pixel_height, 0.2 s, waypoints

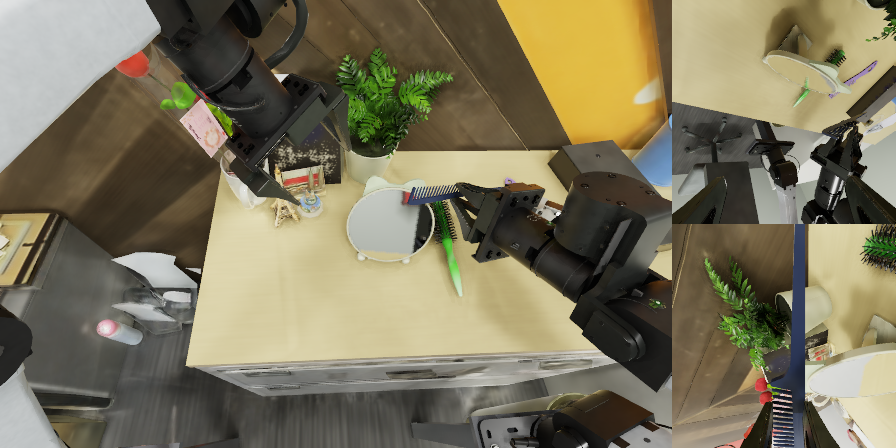R 192 370 277, -39 39 83, -10 88 -46, 22. L -11 292 252, 53 84 -3, 66 -39 64, 85. Camera 556, 3 85 52, 100 -3 0

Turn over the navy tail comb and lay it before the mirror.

R455184236523486513478 L335174269502520485494
